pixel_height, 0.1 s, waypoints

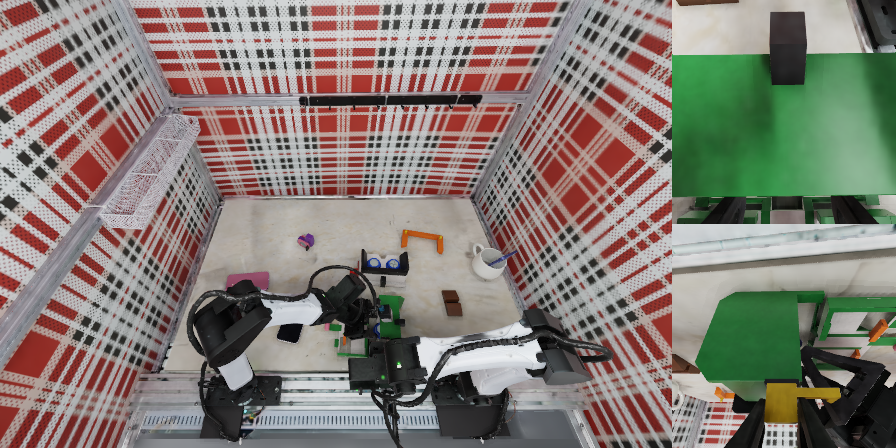R 132 764 203, 5 86 50, -100 1 8, 20. L 110 833 283, 69 72 -6, -9 0 -100, 60. Camera 885, 0 77 63, 100 0 0

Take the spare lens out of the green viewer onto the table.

R387347121500499501487 L380328034499499500501
